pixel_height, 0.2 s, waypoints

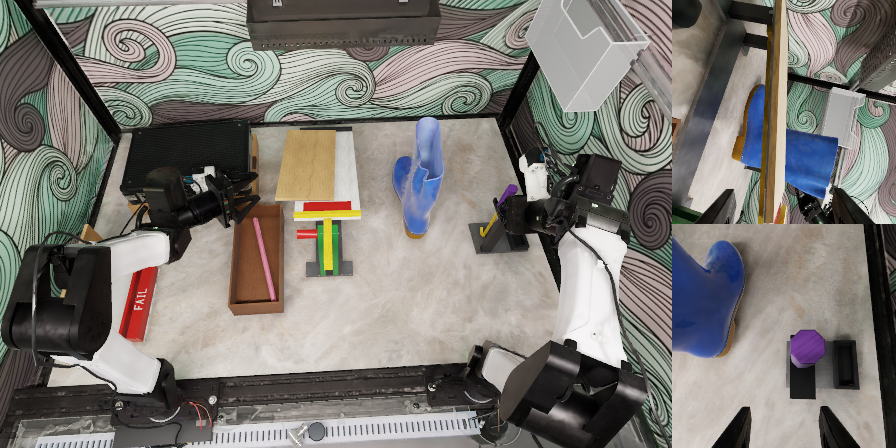R 341 646 428, -10 76 64, 99 6 8, 42. L -181 683 510, 77 22 60, 7 -96 26, 58. Camera 853, 0 85 52, 100 1 0

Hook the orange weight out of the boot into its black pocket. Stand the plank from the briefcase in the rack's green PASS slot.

R519203214509502495499 L253188170500500500500
